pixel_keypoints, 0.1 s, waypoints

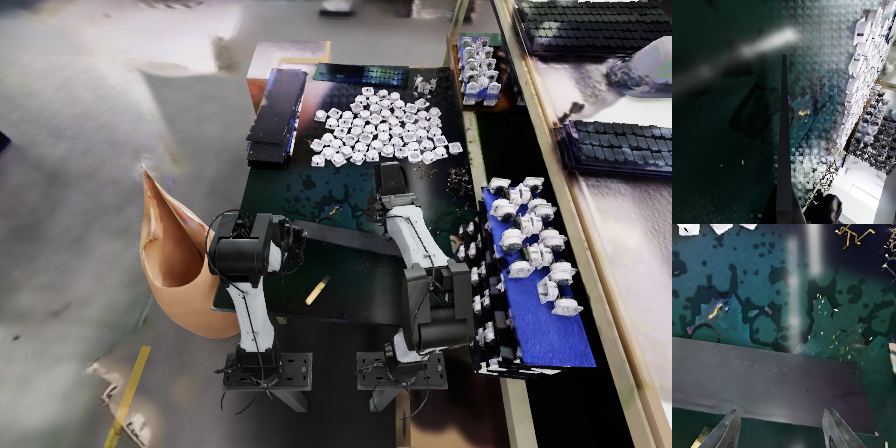R 130 -36 950, 6 -3 100, 100 6 -6, 55. L -101 32 1094, 35 -27 90, 14 -93 -33, 4. Camera 1028, -2 -53 -85

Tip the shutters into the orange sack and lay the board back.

R553478499536479499562480500 L450538508468515510467522507
